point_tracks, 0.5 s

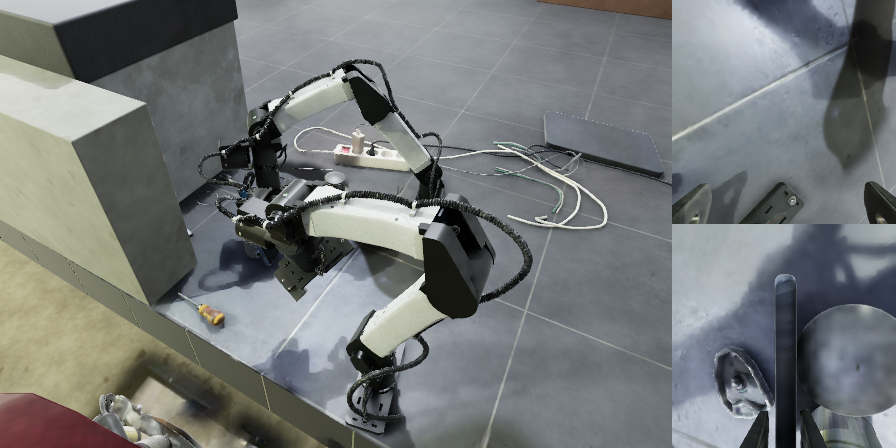R -152 -3 1053, 9 96 27, -91 -3 42, 20. L -27 89 834, 21 35 91, 74 -67 9, 93. Camera 773, 0 -74 -67
0: (267.3, 174.3, 1.021)
1: (280.8, 223.1, 1.045)
2: (267.1, 222.6, 1.062)
10: (304.8, 251.5, 0.724)
11: (343.6, 250.1, 0.839)
12: (300.1, 289.9, 0.829)

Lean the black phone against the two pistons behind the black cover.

0: (261.6, 173.4, 1.021)
1: (275.2, 222.4, 1.044)
2: (261.7, 222.0, 1.061)
10: (304.6, 251.5, 0.724)
11: (343.4, 250.2, 0.839)
12: (299.9, 290.0, 0.829)
